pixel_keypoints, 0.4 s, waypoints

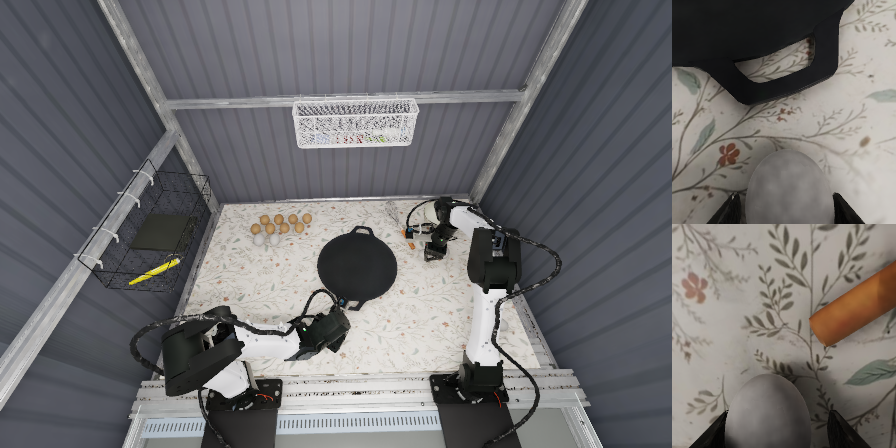R 344 110 1031, -14 61 78, 29 -73 62, 56. L -1 323 867, 32 12 94, 84 43 -34, 55. Camera 890, -2 -64 -77

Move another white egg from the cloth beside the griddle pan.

R605517499590556502591535495 L488664499511660499494642497
